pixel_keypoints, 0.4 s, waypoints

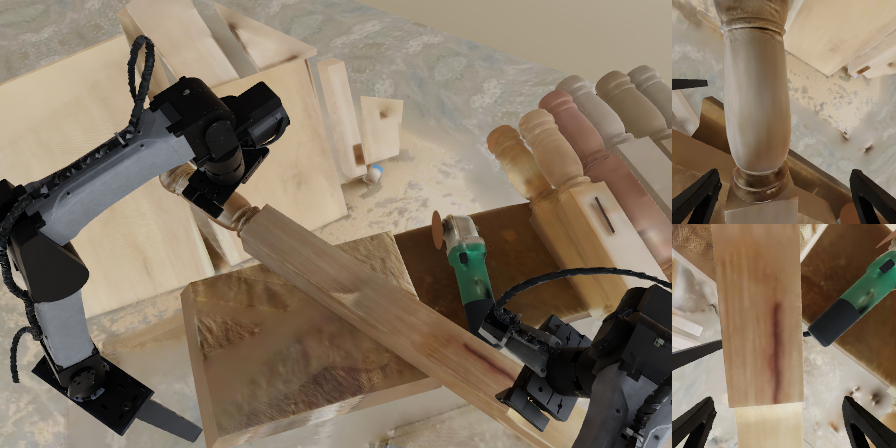R 255 202 683, -25 25 93, 60 -72 36, 93. L -175 -67 823, -11 20 97, 57 -79 23, 93. Camera 912, 0 -49 -87

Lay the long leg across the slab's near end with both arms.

R742722497659773491695671498 L388406501413404502372481498
